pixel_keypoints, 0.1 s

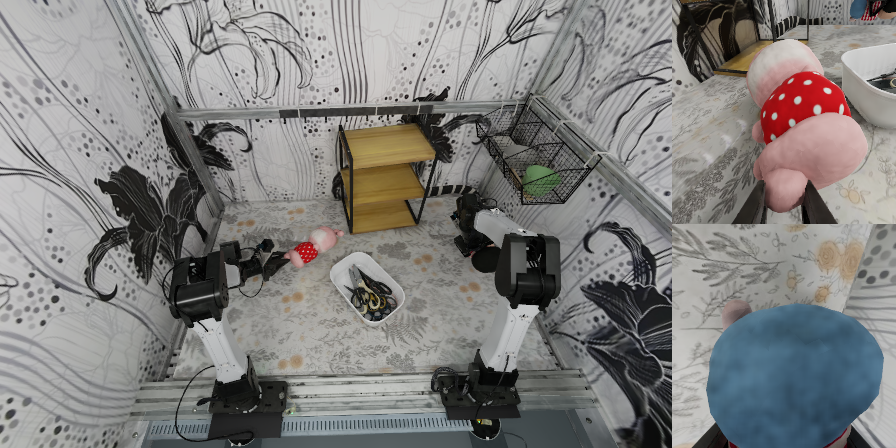R 486 84 948, 49 44 76, 82 -52 -23, 60. L -179 118 949, 82 -21 53, 50 71 -50, 21. Camera 874, -3 -65 -76

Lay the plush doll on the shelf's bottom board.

R635515500629543499649528501 L415564497450554500447544494
